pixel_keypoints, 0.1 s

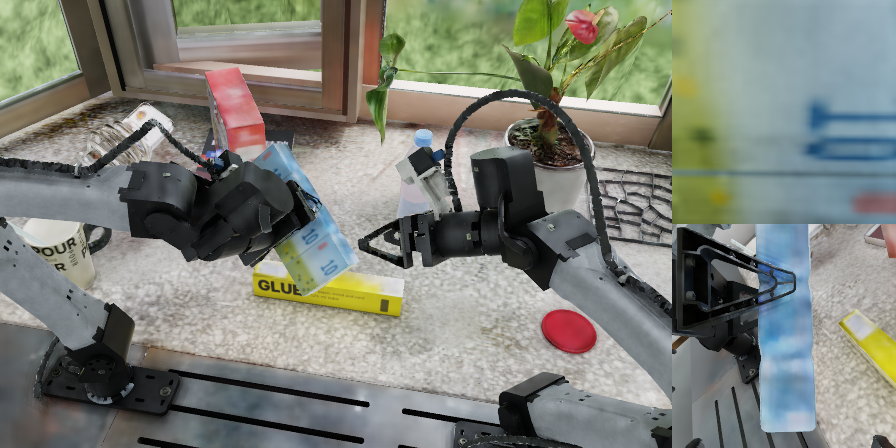R 59 21 819, -88 7 48, 47 -11 88, 78. L -61 -5 874, 47 -11 88, 72 -54 -45, 84. Camera 833, 2 -73 -68

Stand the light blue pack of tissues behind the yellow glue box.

R629515500526533498557518503 L408509500480469503437519497
